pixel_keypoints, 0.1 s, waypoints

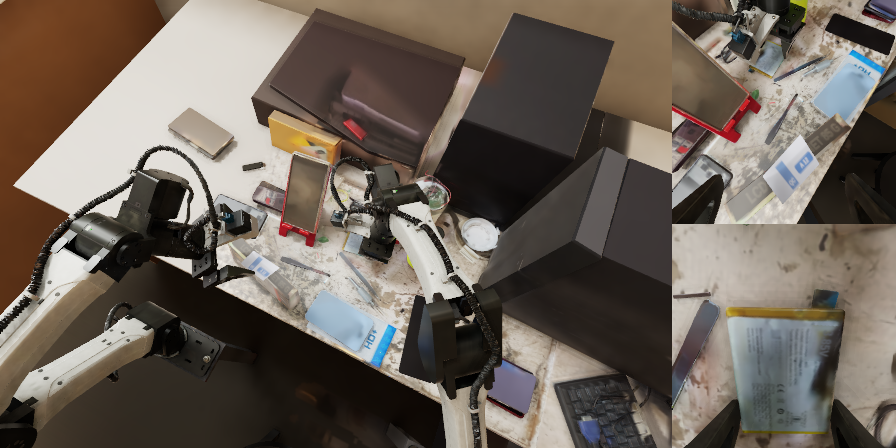R 89 50 829, -12 36 92, 31 -87 38, 63. L -168 48 649, 69 17 71, 18 90 -39, 87. Camera 794, 0 -40 -92

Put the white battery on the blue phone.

R551501486535541497540517479 L346524501413582498408497502
